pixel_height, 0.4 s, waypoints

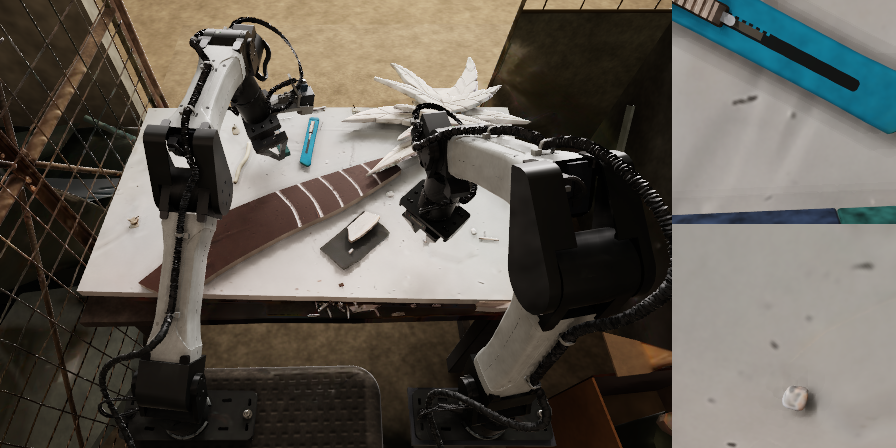R 157 664 418, -1 100 8, 70 7 -71, 27. L -135 658 645, 24 97 11, 34 3 -94, 86. Camera 705, -1 84 55, 100 1 0

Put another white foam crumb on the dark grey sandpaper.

R427234027495500500501 L275140046500500500496
